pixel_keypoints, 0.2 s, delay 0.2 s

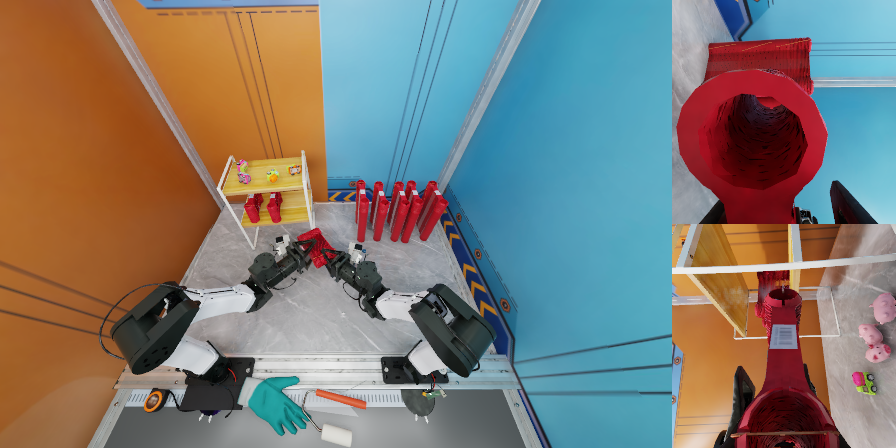R -40 107 706, -76 -49 43, -2 67 74, 36. L -79 80 714, 73 -51 45, 1 -65 -76, 57. Camera 794, 0 -64 -77

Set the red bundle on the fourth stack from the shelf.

R514574498488541514488545477 L448566498476523491478545503
